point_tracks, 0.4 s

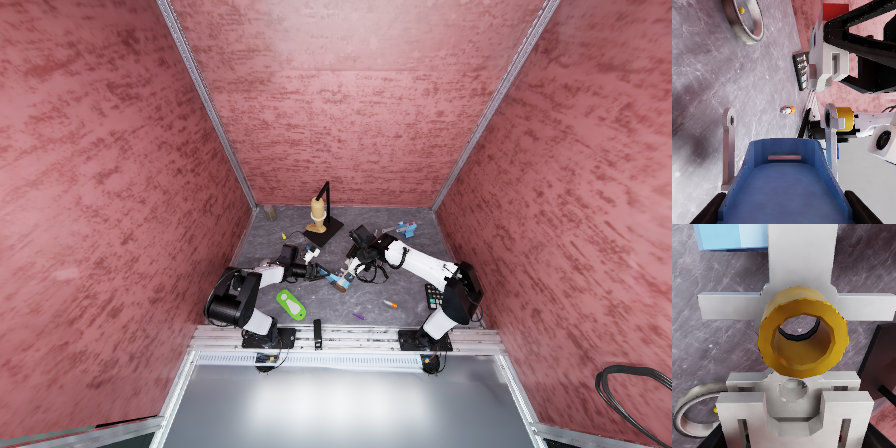R 84 162 828, -27 38 89, -79 -61 2, 63. L -45 219 813, 96 21 21, 28 -39 -88, 68. Camera 873, 1 -64 -77
0: (366.5, 254.5, 0.722)
1: (362.7, 266.6, 0.827)
2: (347.7, 255.1, 0.829)
10: (297.9, 270.4, 0.788)
11: (328.0, 273.1, 0.775)
12: (323.4, 276.1, 0.852)

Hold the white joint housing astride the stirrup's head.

0: (363.7, 257.7, 0.712)
1: (356.4, 267.1, 0.817)
2: (348.8, 261.3, 0.818)
10: (297.9, 270.4, 0.788)
11: (326.8, 273.9, 0.792)
12: (324.4, 275.5, 0.834)
